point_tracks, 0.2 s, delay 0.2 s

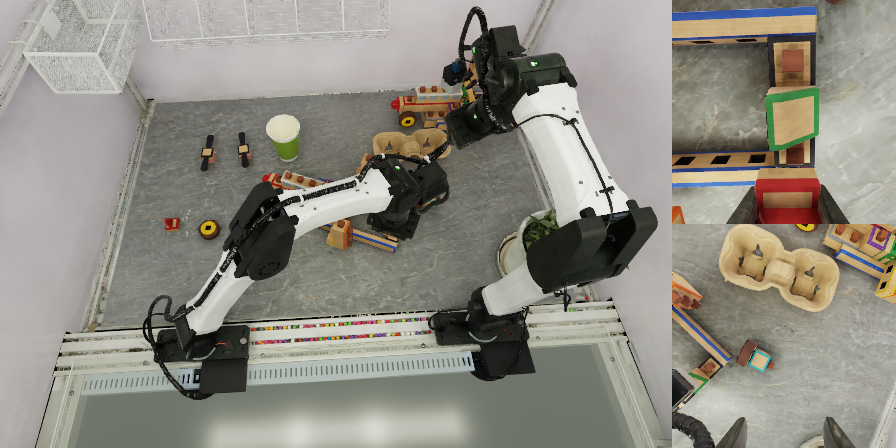R 254 -183 747, -5 7 100, 90 -42 7, 45. L 131 12 858, 10 30 95, 92 33 -20, 31. Camera 844, -2 -47 -88
0: (488.1, 111.5, 0.628)
1: (446.7, 140.3, 0.745)
2: (475.0, 127.3, 0.750)
10: (394.6, 211.7, 0.744)
11: (402.4, 232.6, 0.853)
12: (381.7, 225.4, 0.863)

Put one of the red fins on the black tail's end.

0: (488.1, 111.5, 0.628)
1: (446.8, 140.3, 0.745)
2: (475.1, 127.3, 0.750)
10: (397.5, 214.6, 0.748)
11: (398.3, 230.8, 0.861)
12: (390.1, 228.0, 0.865)
